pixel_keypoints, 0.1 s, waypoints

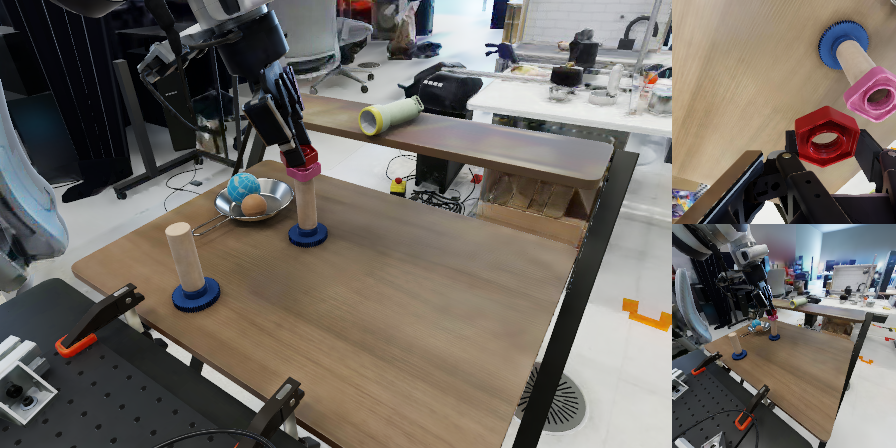R -48 -96 570, 35 79 50, 10 -56 82, 44. Camera 401, -4 -84 -55

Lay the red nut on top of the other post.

R381259450423410474429397419
